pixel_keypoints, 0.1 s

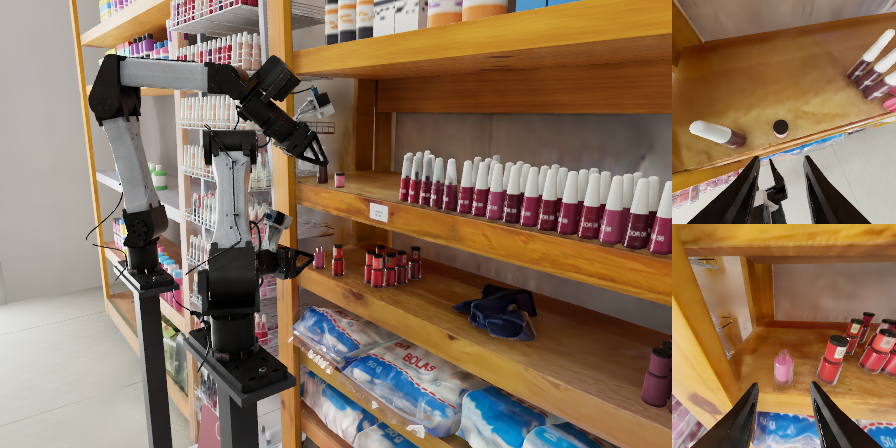R -80 76 1138, 74 -8 67, 67 16 -73, 55. L -37 -137 1034, 70 57 43, 37 22 -90, 47. Camera 379, 0 -97 -23

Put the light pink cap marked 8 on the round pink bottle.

R435558517466543517486554513 L452364515498421511487415516
